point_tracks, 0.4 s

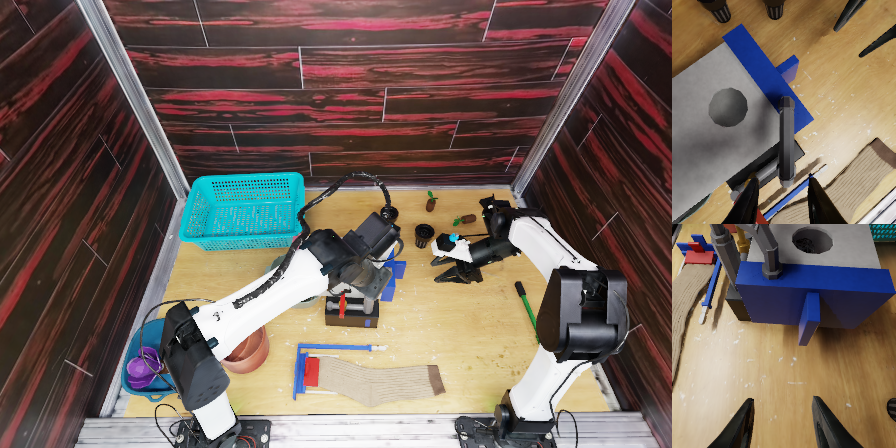R 250 115 857, -73 43 53, -1 -77 63, 40. L 79 116 764, 33 25 91, 76 50 -41, 36. Camera 882, -1 -63 -78
0: (485.1, 251.6, 0.794)
1: (440.7, 281.8, 0.838)
2: (436.0, 260.5, 0.876)
10: (357.1, 270.0, 0.655)
11: (382.7, 284.6, 0.752)
12: (362.0, 270.1, 0.776)

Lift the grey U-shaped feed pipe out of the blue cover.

0: (485.1, 251.6, 0.794)
1: (440.7, 281.7, 0.838)
2: (436.0, 260.5, 0.876)
10: (358.0, 269.0, 0.657)
11: (383.4, 282.8, 0.755)
12: (362.9, 268.6, 0.778)
